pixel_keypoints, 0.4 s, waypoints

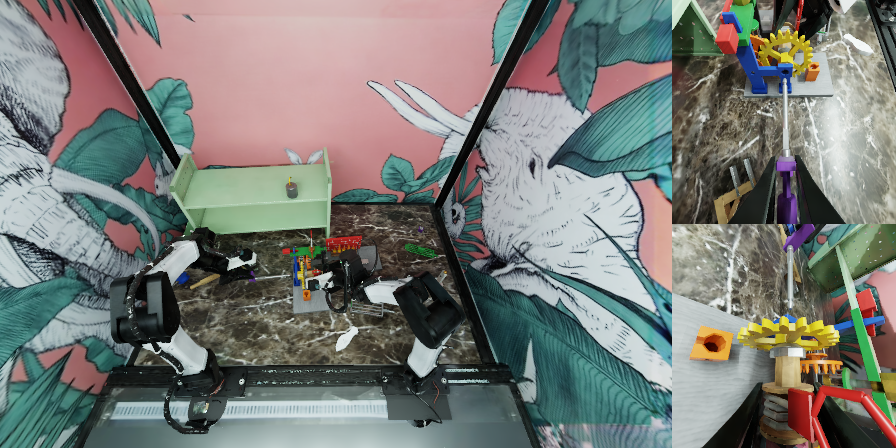R -68 180 903, -78 0 62, -8 -99 -9, 48. L -296 174 859, 68 40 61, 12 77 -63, 17. Camera 891, 2 -63 -77

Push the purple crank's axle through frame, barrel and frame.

R508581502482578500482569505 L381561499414579506416571494
